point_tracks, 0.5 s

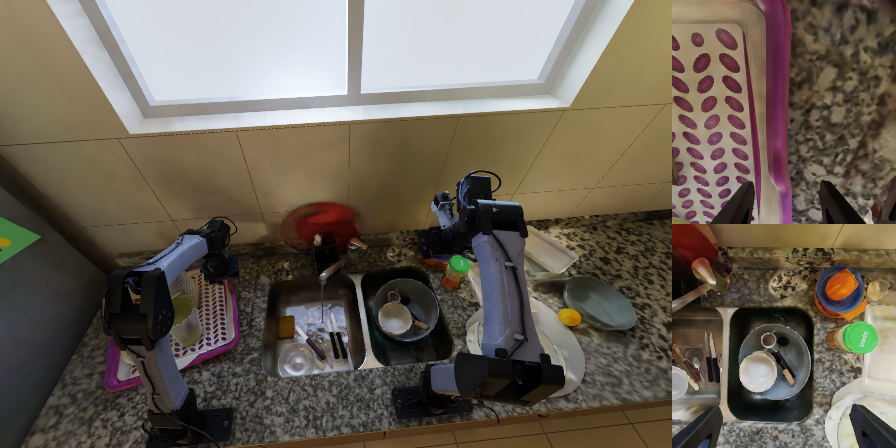R 263 59 676, -3 28 96, 99 -9 6, 92. L -368 189 901, -3 61 80, 94 -26 23, 47. Camera 839, -2 -69 -72
0: (460.8, 235.6, 0.561)
1: (416.9, 249.1, 0.672)
2: (459.2, 244.8, 0.679)
10: (217.3, 262.0, 0.806)
11: (238.8, 276.2, 0.909)
12: (218.7, 282.1, 0.894)

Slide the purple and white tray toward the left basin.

0: (460.8, 235.6, 0.560)
1: (416.9, 249.1, 0.672)
2: (459.2, 244.8, 0.679)
10: (219.9, 267.4, 0.828)
11: (240.7, 280.5, 0.931)
12: (221.3, 286.4, 0.916)
